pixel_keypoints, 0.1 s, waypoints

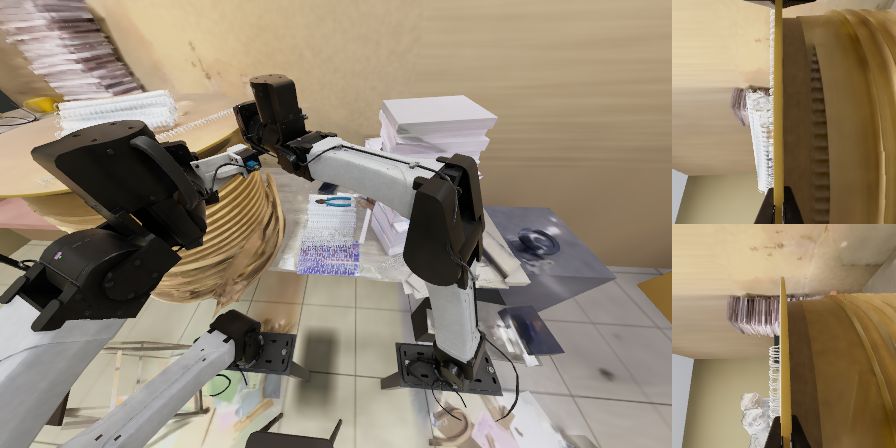R -221 -246 452, -70 -52 49, 2 67 74, 5. L -268 -118 335, -46 -64 62, 3 68 73, 5. Camera 566, -3 -67 -74

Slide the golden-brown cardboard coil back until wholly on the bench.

R443353505416323510418335499 L360443525371395519364379531
